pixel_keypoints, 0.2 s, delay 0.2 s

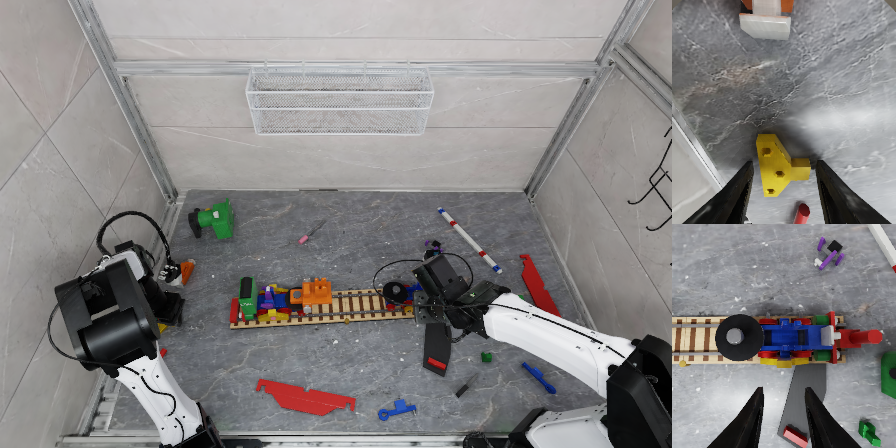R 208 182 864, -5 15 99, 100 -5 5, 39. L -418 238 936, -1 64 77, 99 10 -7, 60. Camera 888, 1 -64 -77

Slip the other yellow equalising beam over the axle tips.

R608624500577620500606618500 L314608500346645501318641501
